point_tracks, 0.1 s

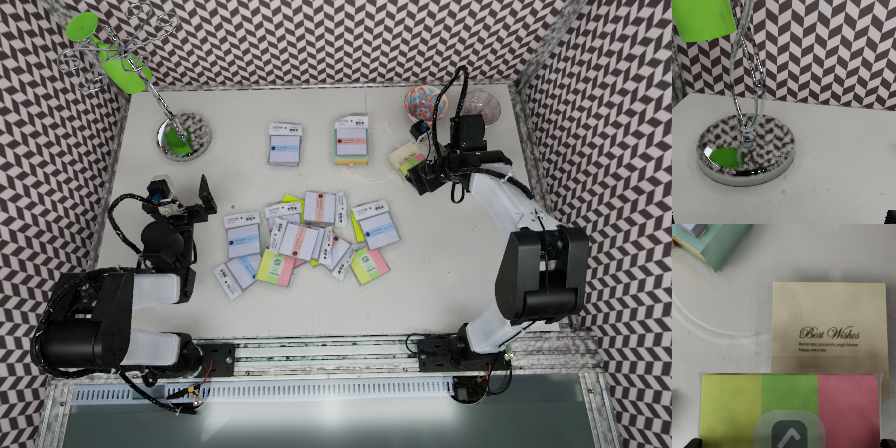R 208 -131 896, -29 -12 95, 82 -54 19, 76. L -347 -91 836, -12 -90 42, 99 -13 1, 95. Camera 891, 0 -34 -94
0: (451.0, 168.6, 0.782)
1: (406.3, 180.1, 0.887)
2: (437.1, 159.9, 0.905)
10: (179.3, 231.9, 0.786)
11: (207.6, 180.3, 0.837)
12: (157.1, 186.9, 0.836)

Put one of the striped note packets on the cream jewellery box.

0: (450.1, 166.2, 0.784)
1: (407.3, 176.8, 0.890)
2: (434.8, 158.8, 0.906)
10: (179.3, 231.9, 0.786)
11: (207.6, 180.3, 0.837)
12: (157.1, 186.8, 0.836)
